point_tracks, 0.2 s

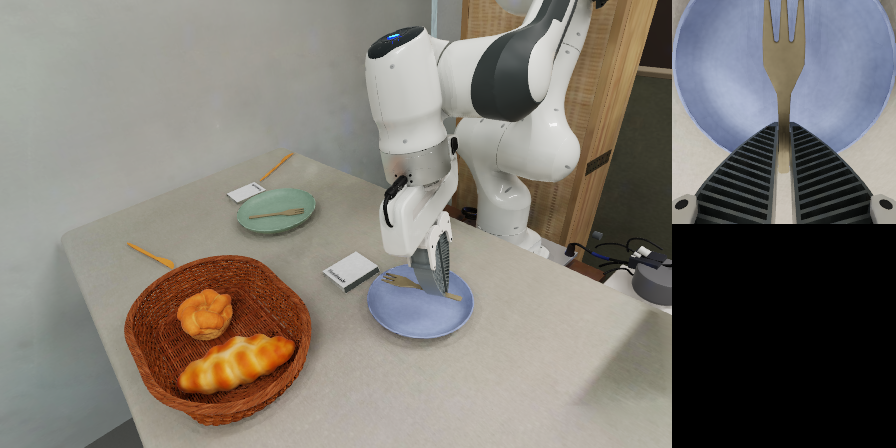R 161 100 643, 25 85 46, 51 -52 68, 9. Camera 514, -11 -82 -56
0: (426.1, 222.7, 0.588)
1: (433.7, 292.9, 0.633)
2: (440.0, 281.5, 0.653)

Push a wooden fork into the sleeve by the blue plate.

0: (426.5, 219.6, 0.586)
1: (435.0, 288.7, 0.635)
2: (440.4, 279.1, 0.651)
